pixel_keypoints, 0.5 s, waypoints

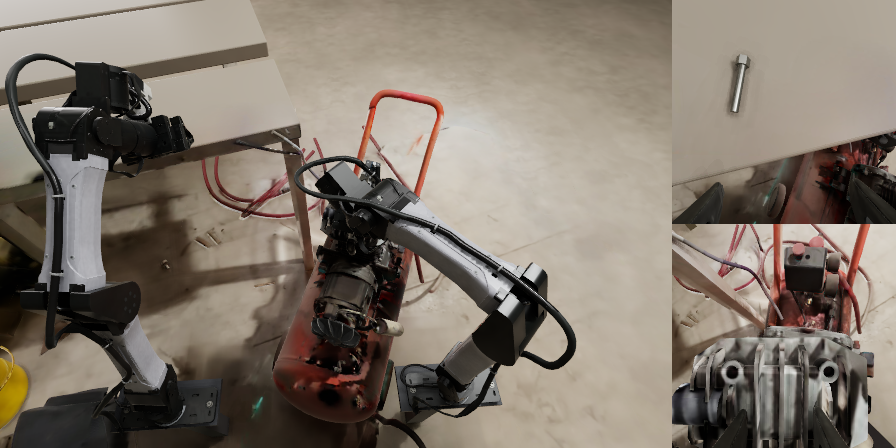R 46 -12 818, 0 -2 100, 97 23 1, 40. L -330 -159 746, 12 -14 98, 96 -23 -14, 80. Camera 1363, 0 -56 -83

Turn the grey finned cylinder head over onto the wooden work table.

R528509453509478446517482453 L306394450378386438337424465
